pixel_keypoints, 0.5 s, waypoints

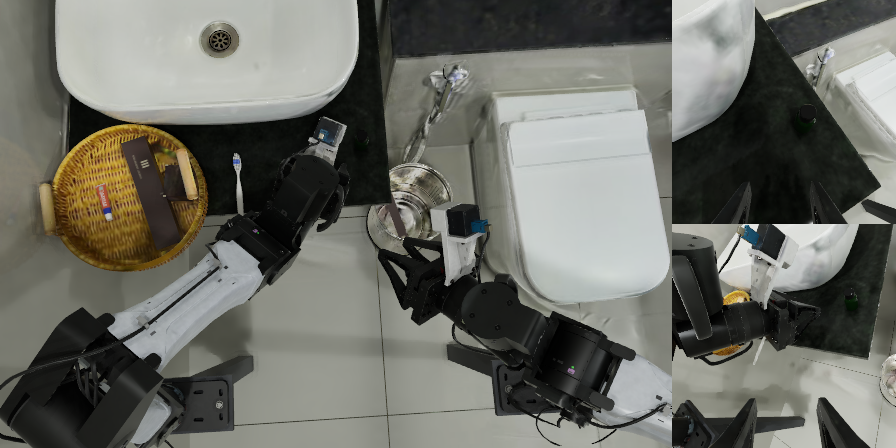R 82 36 668, -65 -50 58, 75 -30 58, 45. L -12 -92 792, 30 -56 78, 92 39 -7, 44. Camera 837, 0 -18 -98

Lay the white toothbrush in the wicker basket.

R635622500544555498580528502 L392560437426492463384494456
